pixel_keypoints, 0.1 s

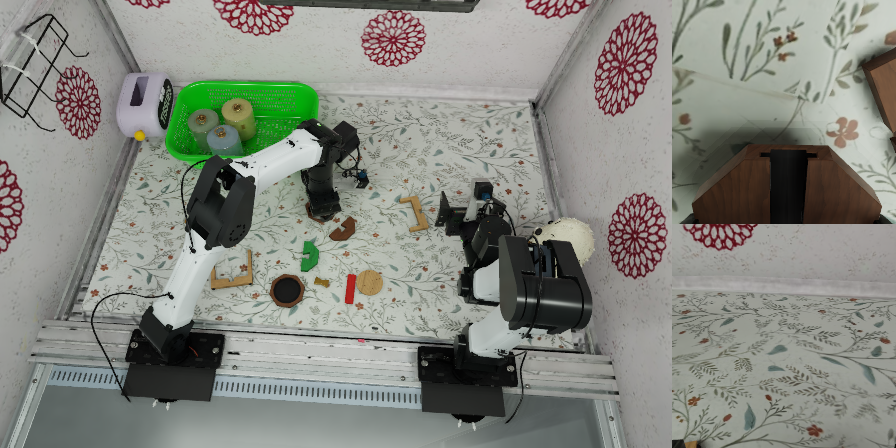R 290 -63 938, 0 -78 62, 100 -1 -1, 93. L -38 -44 1020, -2 50 86, 28 83 -48, 75. Camera 912, 0 -48 -88

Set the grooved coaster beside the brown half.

R638522500 L485430514490492518484449511
